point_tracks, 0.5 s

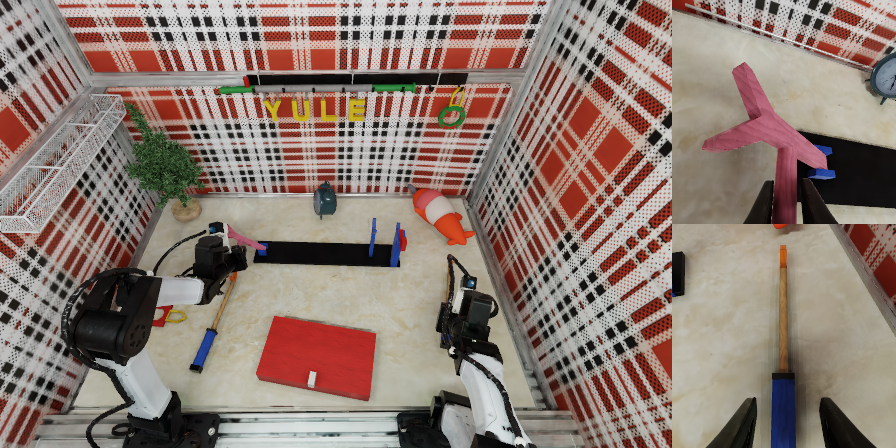R 311 230 863, 18 -8 98, 97 20 -16, 45. L -292 81 997, 14 -30 94, 96 -21 -20, 20. Camera 882, 0 -65 -76
0: (463.7, 329.8, 0.746)
1: (442.0, 308.8, 0.869)
2: (467.3, 314.7, 0.858)
10: (221.1, 267.5, 0.883)
11: (245.5, 249.4, 0.993)
12: (233.7, 251.9, 1.001)

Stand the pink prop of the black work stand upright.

0: (463.7, 329.8, 0.746)
1: (442.1, 308.7, 0.869)
2: (467.3, 314.7, 0.858)
10: (235.3, 263.0, 0.863)
11: (256.5, 243.7, 0.973)
12: (243.9, 244.3, 0.977)
